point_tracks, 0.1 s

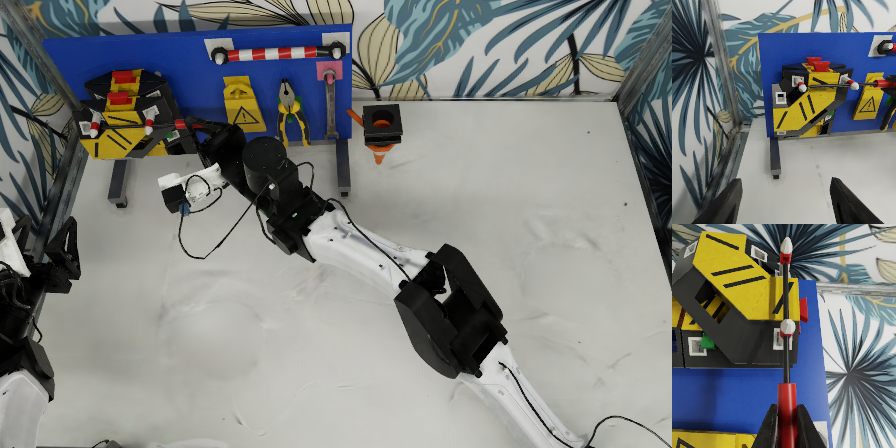R -217 -149 794, -73 -63 28, -2 -39 -92, 13. L -407 3 731, 7 -82 56, 100 4 -5, 62. Camera 861, -2 -48 -88
0: (247.4, 173.4, 0.760)
1: (196.9, 132.4, 0.809)
2: (191.1, 120.4, 0.779)
10: (12.1, 303.3, 0.664)
11: (75.7, 227.1, 0.729)
12: (19.6, 224.6, 0.733)

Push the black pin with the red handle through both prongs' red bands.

0: (246.0, 173.4, 0.761)
1: (194.0, 130.2, 0.803)
2: (190.5, 122.9, 0.785)
10: (12.0, 303.2, 0.663)
11: (75.7, 227.0, 0.729)
12: (19.5, 224.5, 0.733)
